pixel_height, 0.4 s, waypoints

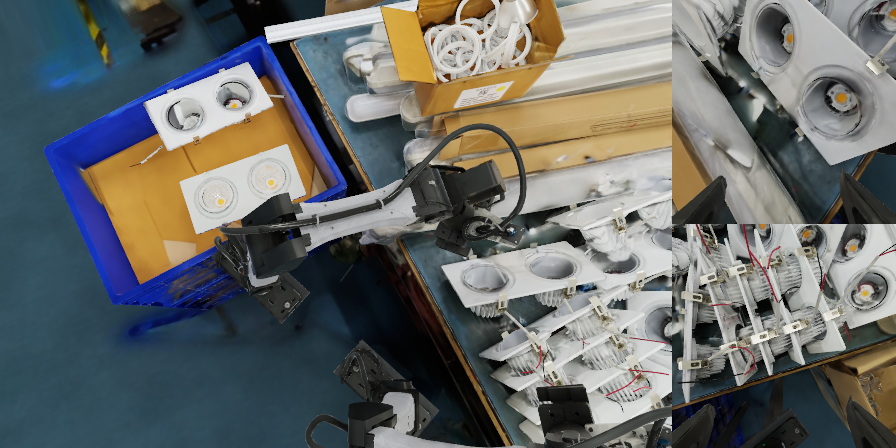R 355 730 -158, 49 87 9, 18 0 -98, 91. L 274 879 163, 57 80 -18, -44 11 -89, 80. Camera 1056, 0 98 20, 100 0 0

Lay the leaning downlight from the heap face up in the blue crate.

R574424326500500500501 L486242155498517496501
